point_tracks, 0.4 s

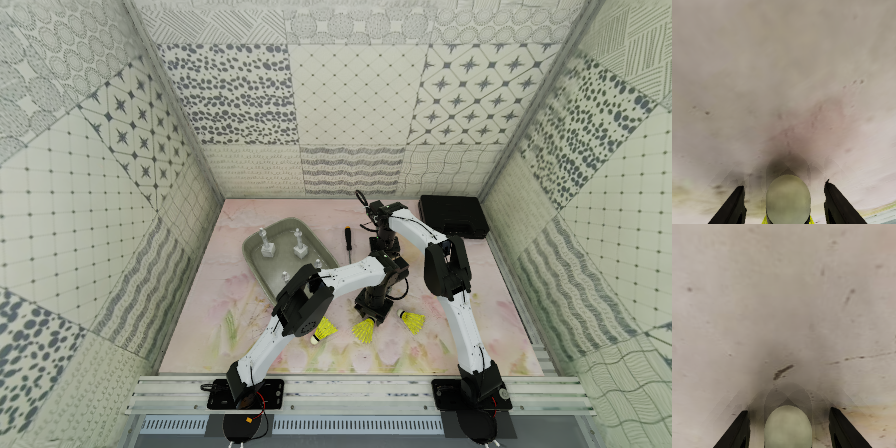R 171 127 998, 1 65 76, 100 -3 2, 50. L 113 302 847, -2 82 58, 83 33 -44, 49. Camera 863, -1 -64 -77
0: (385.9, 238.1, 0.907)
1: (372.3, 258.1, 0.998)
2: (390.9, 257.4, 0.999)
10: (375.3, 293.9, 0.778)
11: (381.3, 324.4, 0.832)
12: (361.9, 313.7, 0.863)

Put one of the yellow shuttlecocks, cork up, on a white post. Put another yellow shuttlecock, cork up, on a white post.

0: (386.2, 237.2, 0.903)
1: (372.4, 257.1, 0.994)
2: (391.1, 256.4, 0.995)
10: (375.3, 293.4, 0.773)
11: (381.9, 324.1, 0.827)
12: (362.2, 313.3, 0.859)
